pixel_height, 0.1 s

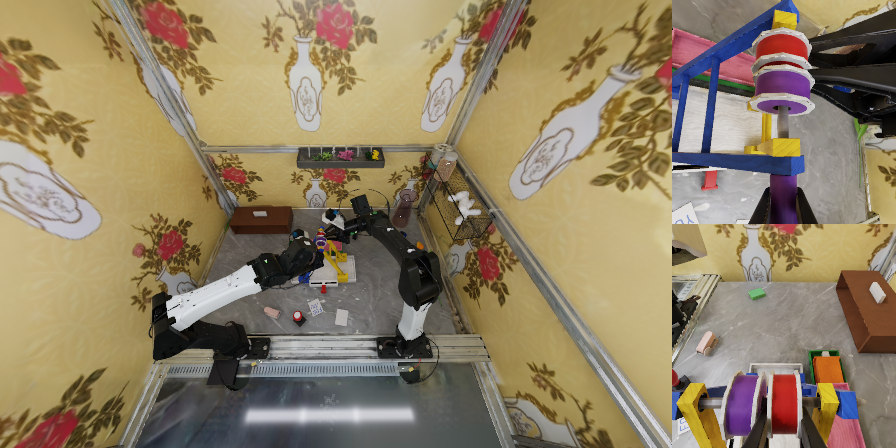R -44 636 484, -90 44 -1, -1 1 100, 20. L -63 638 385, 43 65 62, 82 -57 3, 15. Camera 893, 0 76 65, 100 1 0

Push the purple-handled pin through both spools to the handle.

R326235258500500500514 L320258256501500500485
